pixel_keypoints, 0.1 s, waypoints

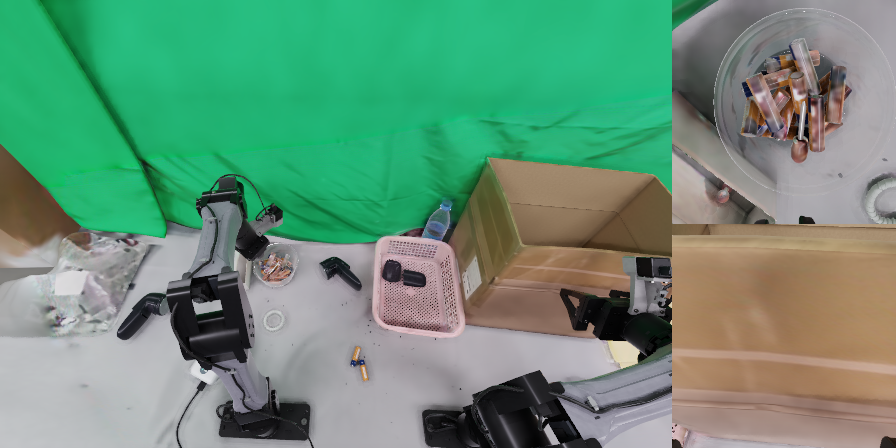R 481 133 553, 1 -33 95, 100 4 0, 92. L -211 78 795, 10 47 88, 78 51 -36, 15. Camera 817, 1 -63 -78

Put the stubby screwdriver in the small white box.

L408514506431551501420538507
